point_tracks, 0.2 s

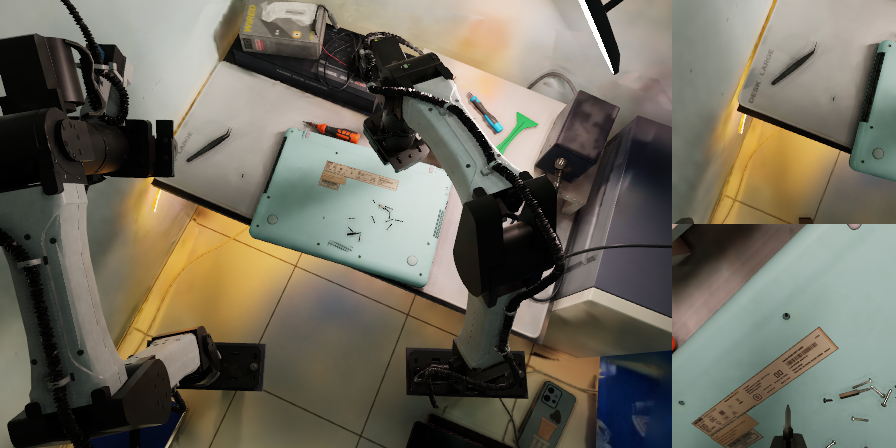R 94 -116 857, -2 28 96, 52 82 -23, 3. L -265 -102 636, 0 -17 99, 100 3 0, 94. Camera 892, 1 -30 -95
0: (399.2, 126.6, 0.741)
1: (385.6, 153.7, 0.859)
2: (392.6, 163.8, 0.854)
10: (89.7, 148.1, 0.518)
11: (178.9, 148.0, 0.636)
12: (92.6, 145.5, 0.636)

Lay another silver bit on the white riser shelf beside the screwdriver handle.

0: (425.8, 111.7, 0.745)
1: (409.9, 142.8, 0.861)
2: (416.2, 151.4, 0.856)
10: (89.7, 148.1, 0.518)
11: (178.9, 148.0, 0.636)
12: (92.7, 145.5, 0.636)
